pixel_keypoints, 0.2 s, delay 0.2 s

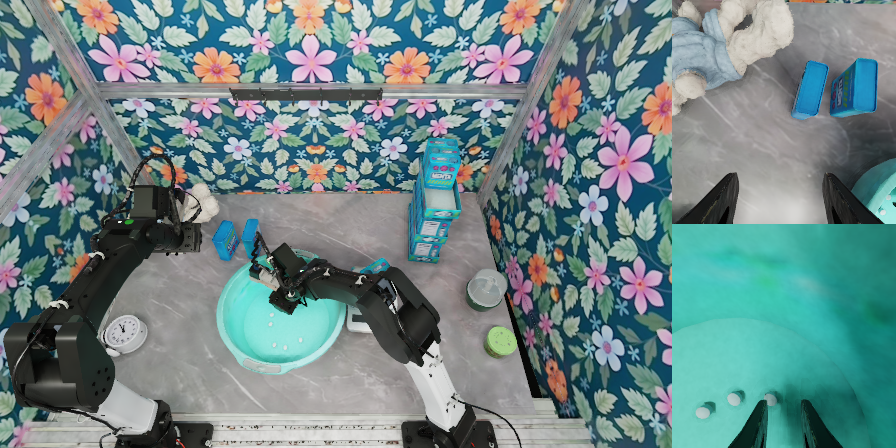R -155 201 956, -45 38 81, 39 -73 56, 25. L -373 37 881, -1 8 100, 100 -1 1, 60. Camera 905, 0 -63 -78

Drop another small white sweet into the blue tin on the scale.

R457601509439631504448606510 L330519500368522500338522500
